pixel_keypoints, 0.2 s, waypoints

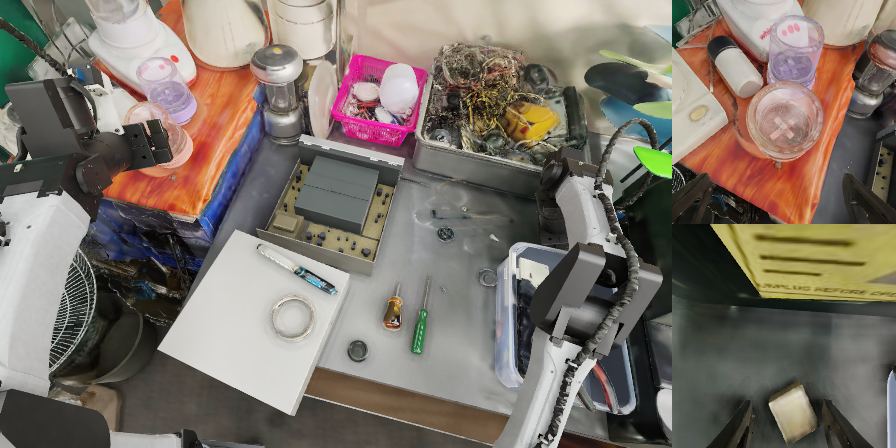R 498 43 766, 50 52 69, -19 84 -50, 51. L -336 -141 570, -17 -42 89, 98 -20 9, 93. Camera 699, 1 -51 -86

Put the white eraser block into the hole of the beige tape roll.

R716489514716510514722554509 L269400501335365501265383502
